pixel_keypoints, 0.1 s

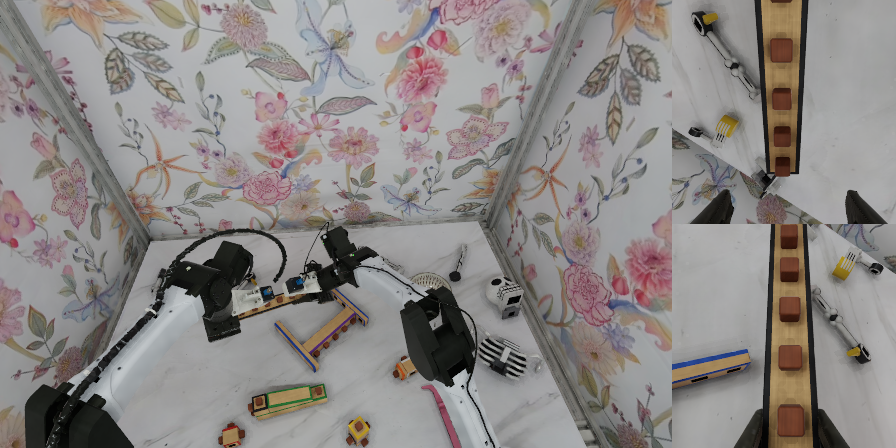R -106 183 900, -81 46 37, -34 -88 33, 31. L -257 205 781, -24 42 88, 36 88 -32, 71. Camera 866, -2 -70 -72

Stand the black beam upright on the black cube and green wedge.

R496580502460613508458601496 L382620500391669499380607501
